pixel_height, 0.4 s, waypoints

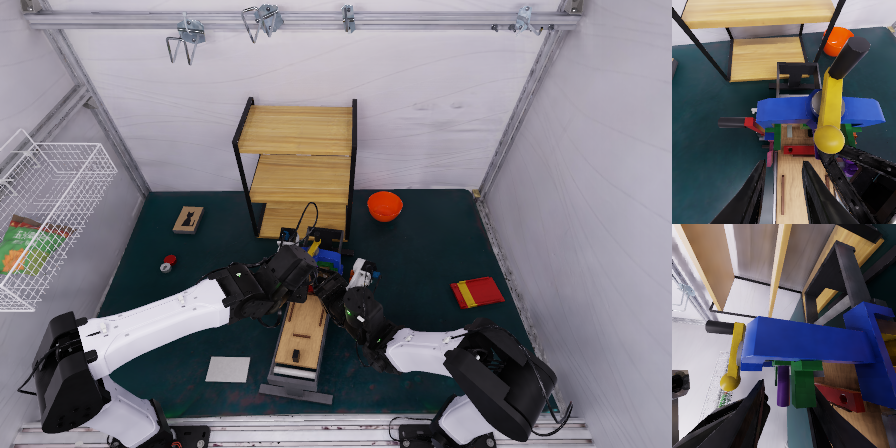R -44 705 451, -57 15 81, 24 97 -1, 43. L -98 684 439, 12 70 70, 99 -1 -16, 38. Camera 873, 0 75 66, 100 0 0

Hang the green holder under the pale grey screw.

R323287164498497493501 L235281205459530487501
